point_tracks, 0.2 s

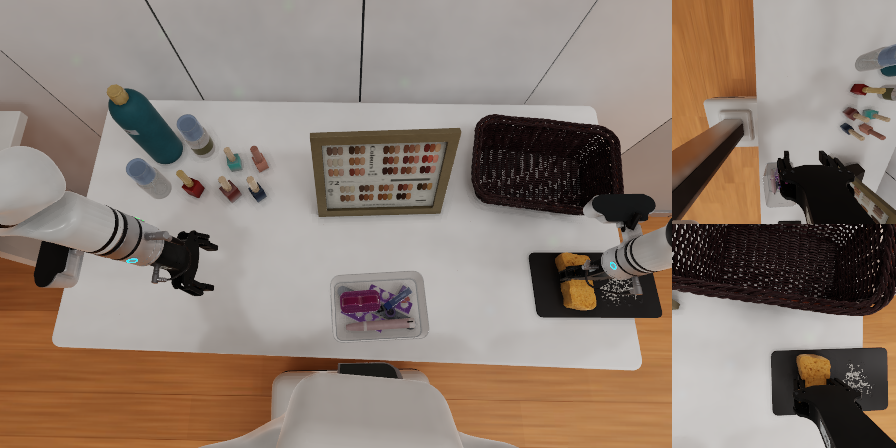R 493 110 822, 5 30 95, 100 -2 -5, 39. L -214 71 664, 29 30 91, 1 -95 31, 61. Camera 850, -3 -31 -95
0: (611.4, 265.9, 0.708)
1: (561.2, 277.6, 0.823)
2: (590.6, 277.3, 0.821)
10: (156.3, 249.4, 0.555)
11: (209.4, 243.0, 0.676)
12: (204.1, 291.3, 0.651)

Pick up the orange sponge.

0: (607.4, 268.0, 0.710)
1: (566.5, 279.7, 0.824)
2: (576.4, 279.7, 0.824)
10: (156.4, 249.3, 0.555)
11: (209.5, 242.8, 0.676)
12: (204.2, 291.5, 0.651)
